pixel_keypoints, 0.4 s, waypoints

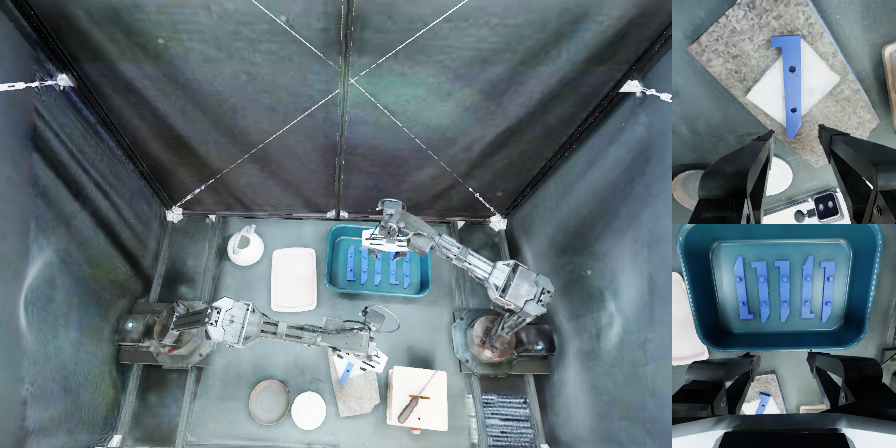R 142 95 1107, -1 45 89, 100 9 -3, 46. L 49 378 1077, -4 45 89, 89 42 -18, 32. Camera 1258, 2 -45 -89

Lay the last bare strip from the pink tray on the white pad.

R555523500537548500562551500 L521691495527709495508693496
